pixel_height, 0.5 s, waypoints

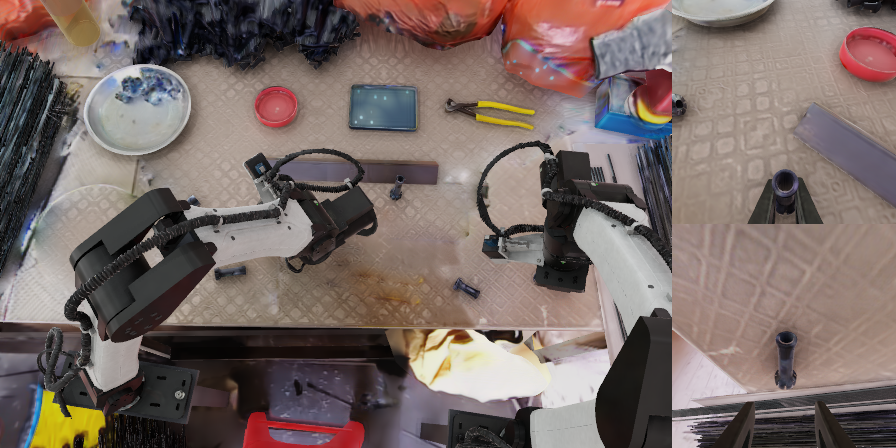R 366 796 206, 33 94 -10, 28 0 96, 41. L -102 820 344, -44 62 65, 81 -4 58, 14. Camera 853, 1 94 34, 100 -1 0

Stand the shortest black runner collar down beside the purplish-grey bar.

R561274057501500500501 L272188030528525520486
